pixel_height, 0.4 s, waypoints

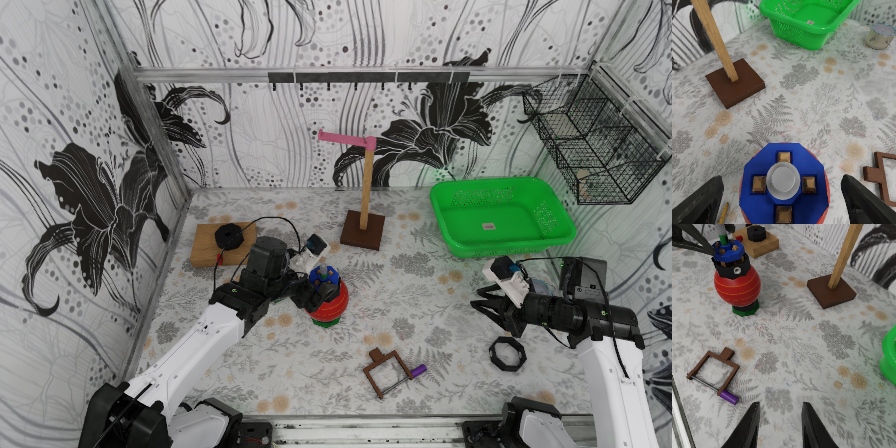R 292 680 355, -65 57 50, 61 1 79, 32. L -39 719 436, 63 57 52, 63 2 -78, 84. Camera 919, 0 78 63, 100 0 0

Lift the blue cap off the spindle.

R481299239500500500501 L322278183497500502499
